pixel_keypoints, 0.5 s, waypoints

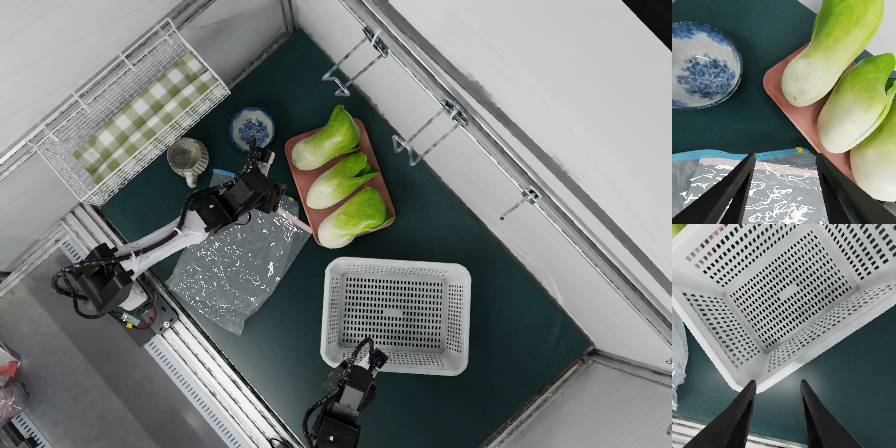R 44 333 1211, 19 -25 95, 77 64 1, 47. L -160 -99 1312, 39 -35 85, 90 36 -27, 64. Camera 1398, -1 -9 -100

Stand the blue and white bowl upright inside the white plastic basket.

R502756476498692474523708473 L390446498424413496401412493
